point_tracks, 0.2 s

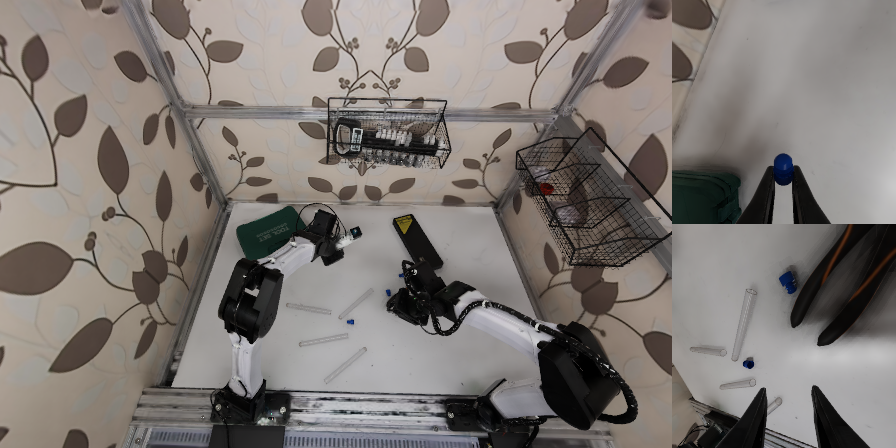R 176 256 865, -40 39 83, 84 52 16, 35. L 4 85 990, 35 16 92, 40 87 -30, 14. Camera 918, -1 -63 -78
0: (422.1, 304.4, 0.766)
1: (388.3, 306.7, 0.861)
2: (403.4, 315.6, 0.870)
10: (323.2, 246.3, 0.880)
11: (339.3, 253.8, 0.985)
12: (335.3, 244.9, 0.995)

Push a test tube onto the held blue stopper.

0: (417.4, 300.2, 0.760)
1: (384.9, 306.0, 0.854)
2: (401.7, 310.0, 0.868)
10: (312.9, 239.6, 0.869)
11: (328.6, 244.3, 0.979)
12: (325.9, 239.1, 0.984)
